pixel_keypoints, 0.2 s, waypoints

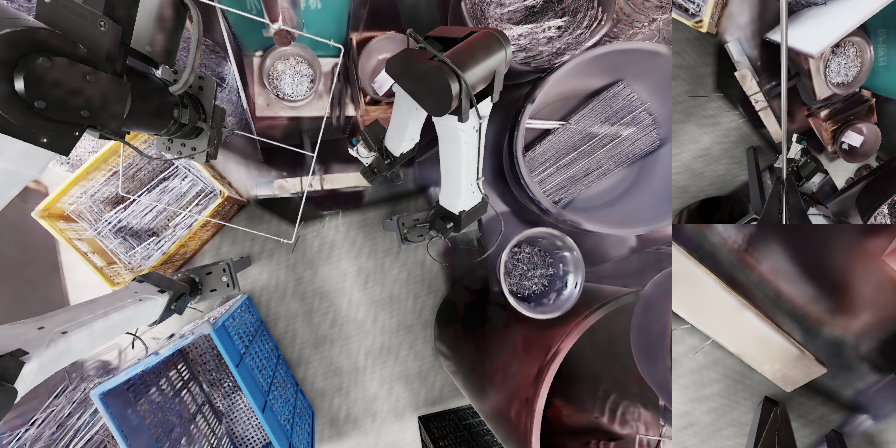R 119 -174 782, -11 -1 99, 70 -71 7, 0. L -184 -156 366, 3 -25 97, 28 -92 -25, 4. Camera 974, 8 -2 -100

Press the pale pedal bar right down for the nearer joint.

R542417534532432529534426529 L293271389361308426362330424
